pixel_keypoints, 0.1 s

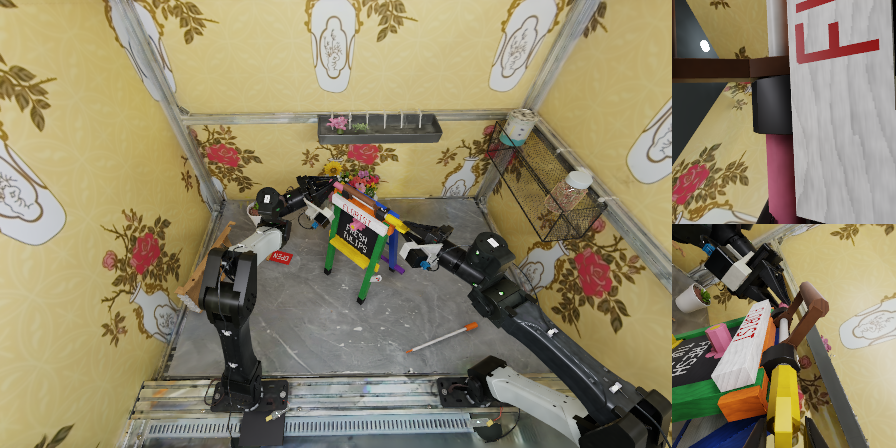R 169 11 670, -72 -52 45, 31 -83 -47, 22. L -7 -119 781, 90 -43 0, 20 41 89, 16. Camera 889, -1 -65 -76

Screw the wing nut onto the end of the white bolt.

R615550500567515498573498503 L459464500499441495496433505
